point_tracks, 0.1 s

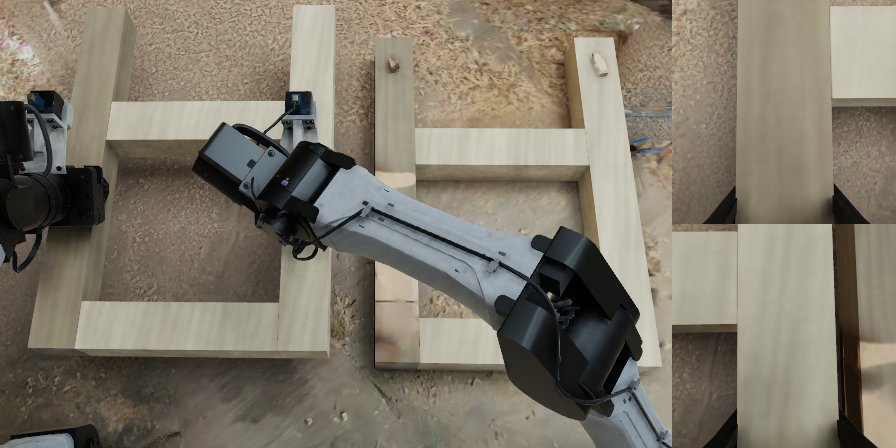R -33 -41 824, 5 -15 99, 100 0 -5, 55. L -314 -42 832, 4 -14 99, 100 0 -4, 53. Camera 859, -3 -36 -93
0: (297.8, 202.6, 0.706)
1: (277.9, 190.7, 0.826)
2: (339.5, 190.7, 0.822)
10: (34.5, 200.0, 0.714)
11: (110.3, 189.7, 0.831)
12: (51.6, 189.6, 0.834)

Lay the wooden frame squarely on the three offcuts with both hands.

0: (325.8, 188.8, 0.670)
1: (316.8, 180.2, 0.790)
2: (346.3, 180.0, 0.788)
10: (47.0, 185.1, 0.676)
11: (107.2, 177.5, 0.794)
12: (80.1, 177.5, 0.795)
